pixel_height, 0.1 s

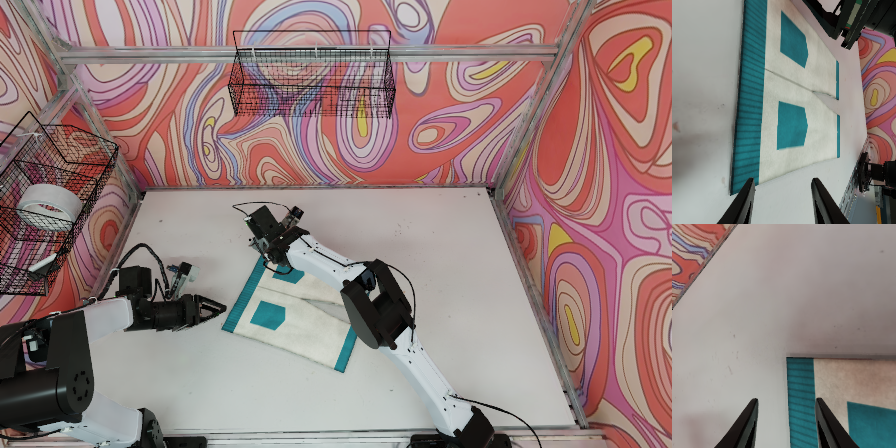R -179 828 611, -27 74 61, 79 54 -30, 39. L -281 817 409, 77 53 35, 61 -78 -17, 40. Camera 887, 0 77 63, 100 0 0

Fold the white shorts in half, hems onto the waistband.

R272241097503493499501 L202306098505499505501
